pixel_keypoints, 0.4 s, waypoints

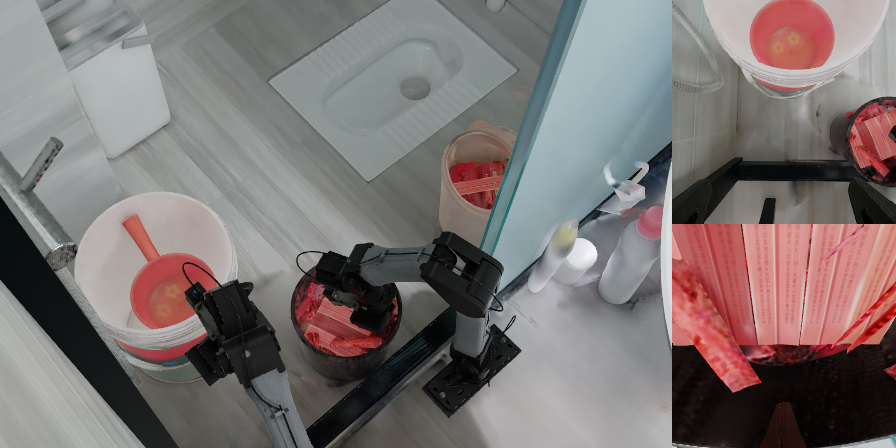R 94 206 1778, 20 51 83, 43 -81 39, 1. L -191 200 1440, -33 9 94, 75 -59 31, 92. Camera 1874, 0 -47 -89

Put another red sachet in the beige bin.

R533623525540669521545653523 L404679500
